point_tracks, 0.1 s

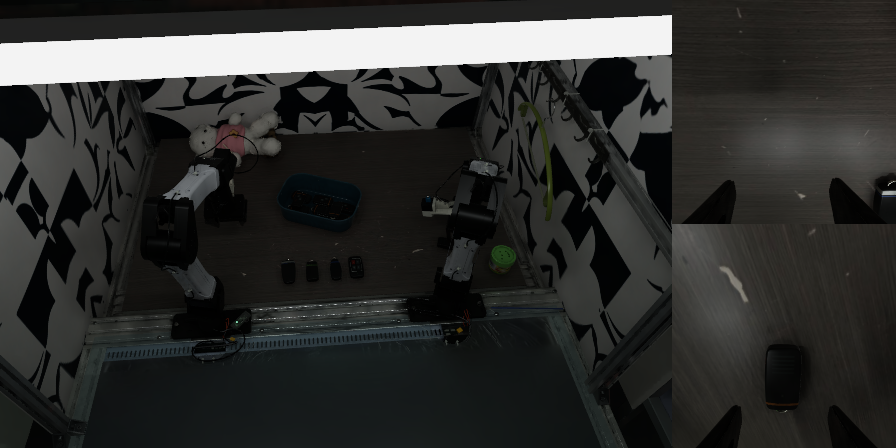R 329 22 1408, -17 62 77, 25 -73 64, 58. L -293 -4 1371, -1 50 87, 100 -6 5, 65. Camera 1138, 0 -66 -75
0: (468.2, 204.3, 1.316)
1: (450.9, 242.2, 1.383)
2: (453.7, 221.8, 1.433)
10: (221.6, 198.8, 1.267)
11: (245.3, 221.6, 1.373)
12: (214.3, 223.4, 1.369)

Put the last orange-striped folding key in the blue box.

0: (465.4, 209.3, 1.334)
1: (448.3, 245.8, 1.404)
2: (452.0, 225.3, 1.452)
10: (221.6, 198.8, 1.267)
11: (245.3, 221.5, 1.373)
12: (214.3, 223.3, 1.369)
